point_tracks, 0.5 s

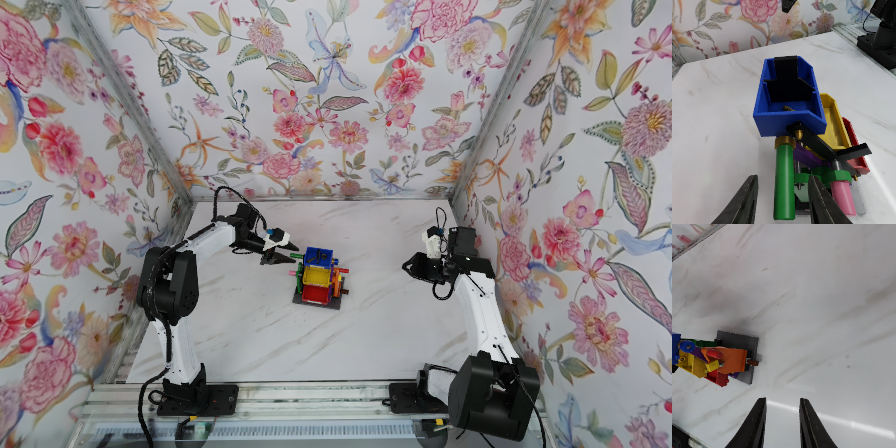R 214 126 818, -43 10 90, 87 31 38, 25. L -134 97 889, 91 33 25, -16 84 -51, 38. Camera 901, 0 -64 -77
0: (441.9, 269.6, 0.710)
1: (404.0, 265.7, 0.809)
2: (416.1, 269.6, 0.826)
10: (255.6, 242.9, 0.858)
11: (290.9, 263.3, 0.874)
12: (295.3, 246.7, 0.904)

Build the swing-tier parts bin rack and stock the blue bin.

0: (441.9, 269.6, 0.710)
1: (404.0, 265.7, 0.809)
2: (416.1, 269.6, 0.827)
10: (253.8, 242.1, 0.858)
11: (289.1, 262.7, 0.874)
12: (293.6, 245.9, 0.904)
